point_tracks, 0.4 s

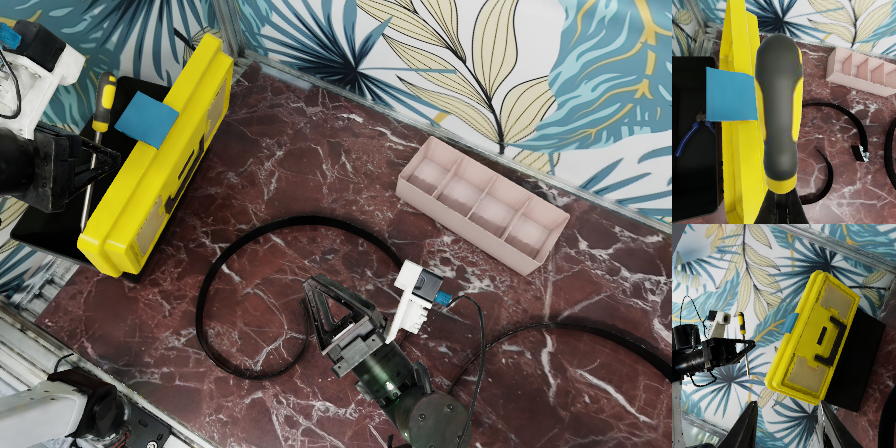R -21 72 493, -63 -76 14, 17 4 98, 41. L -239 -67 448, 42 -15 89, 88 31 -36, 4. Camera 748, -1 -42 -91
0: (385.6, 372.1, 0.476)
1: (312.0, 289.7, 0.463)
2: (323.3, 284.4, 0.523)
10: (-30.2, 162.4, 0.341)
11: (114.1, 162.8, 0.444)
12: (98.3, 157.0, 0.452)

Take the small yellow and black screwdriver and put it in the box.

0: (390.0, 376.1, 0.475)
1: (317.3, 292.4, 0.465)
2: (326.4, 289.5, 0.525)
10: (-60.3, 141.1, 0.350)
11: (77.5, 143.8, 0.459)
12: (63.2, 138.5, 0.464)
